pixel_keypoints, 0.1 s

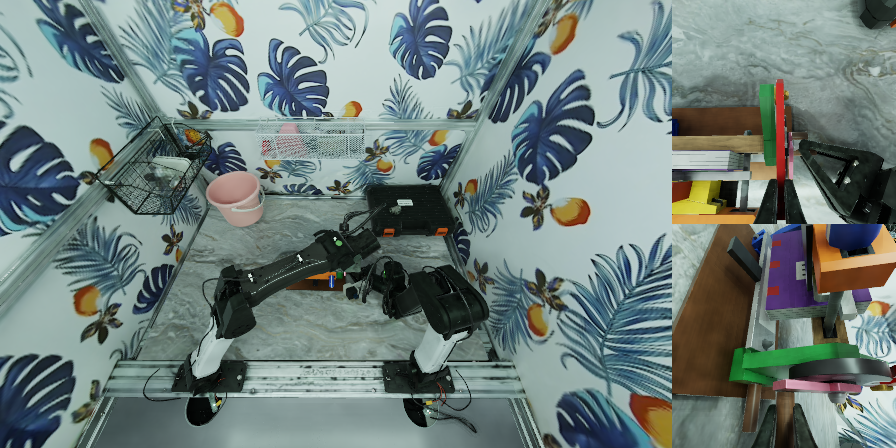R 56 175 822, -77 -24 59, 0 -93 -37, 12. L 23 124 746, 1 18 98, 100 2 -2, 6. Camera 808, 0 -63 -78

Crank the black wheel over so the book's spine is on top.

R543589499515574496515567501 L507554497510554498505554498
